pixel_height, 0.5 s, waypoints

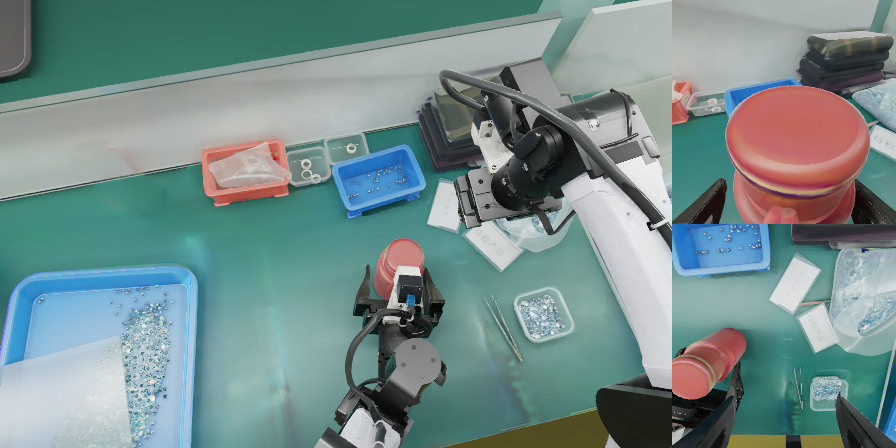R 209 600 279, -1 98 18, 98 -2 21, 72. L 95 732 225, 6 20 98, 100 3 -7, 84. Camera 810, 0 92 39, 100 0 0

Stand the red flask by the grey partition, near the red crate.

R489209207499500501499 L399272073498500499501
